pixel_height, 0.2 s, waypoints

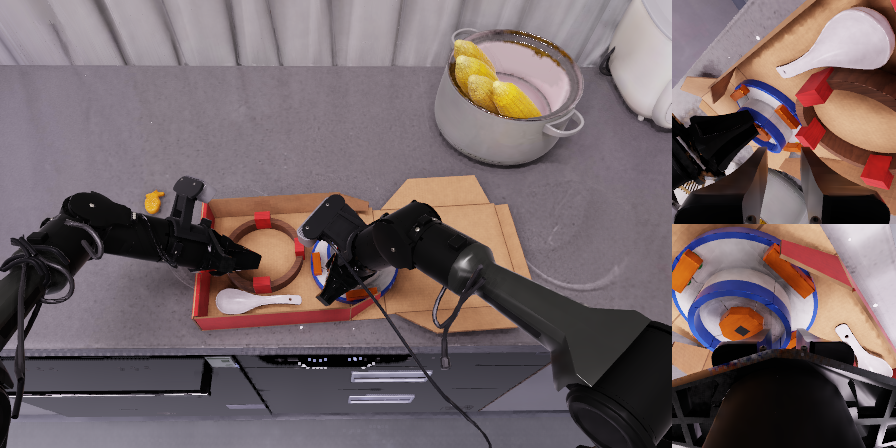R 10 653 323, -33 91 26, -60 2 -80, 23. L -128 609 313, 75 65 15, -60 56 57, 24. Camera 711, 0 85 52, 100 0 0

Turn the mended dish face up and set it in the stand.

R340269052498500500499 L244246137460461481499
